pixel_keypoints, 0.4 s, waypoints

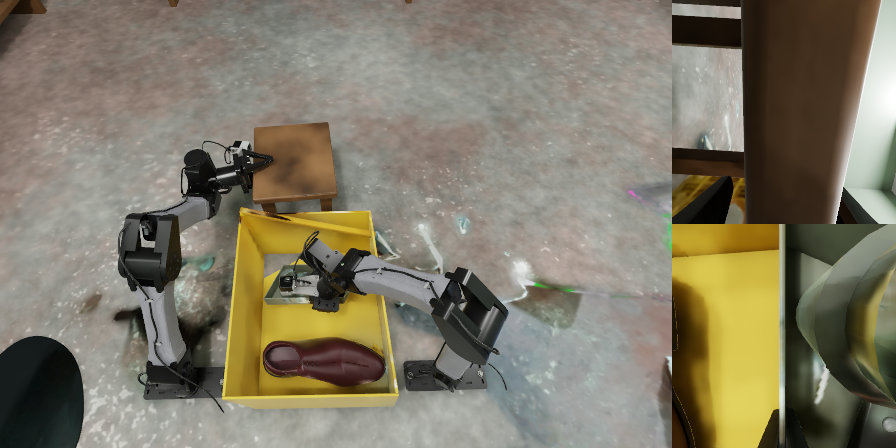R -57 199 880, -41 49 77, 0 -84 54, 4. L -180 -155 930, 96 -23 13, -1 -51 -86, 67. Camera 945, 0 -50 -87

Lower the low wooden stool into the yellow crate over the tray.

R498594516478623513477614508 L391429498432400501437428494
